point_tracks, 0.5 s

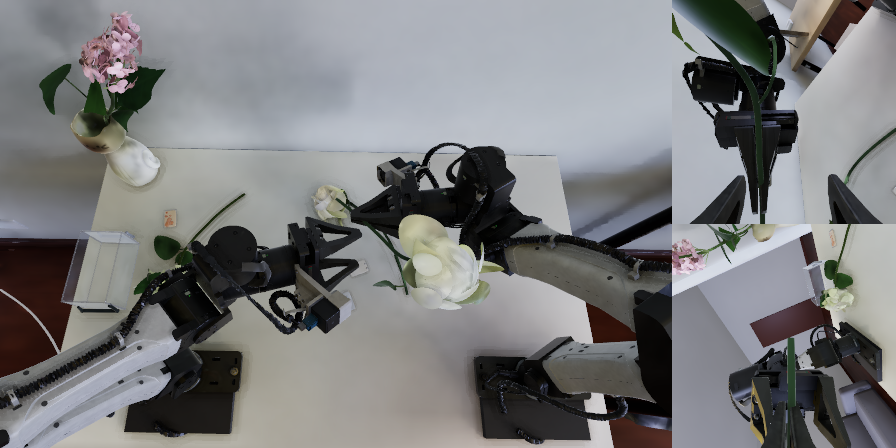R 34 -13 616, -99 10 6, 11 67 74, 4. L 23 39 595, 94 -20 28, -4 75 66, 59. Camera 786, 1 -35 -94
0: (437.3, 207.5, 0.609)
1: (357.9, 210.1, 0.607)
2: (359.0, 220.5, 0.625)
10: (272.0, 268.9, 0.562)
11: (350.1, 268.8, 0.621)
12: (353.5, 230.6, 0.569)

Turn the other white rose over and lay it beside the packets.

0: (438.5, 207.4, 0.606)
1: (359.0, 212.2, 0.602)
2: (359.7, 220.9, 0.617)
10: (272.2, 265.3, 0.554)
11: (353.7, 258.9, 0.607)
12: (353.5, 222.6, 0.549)
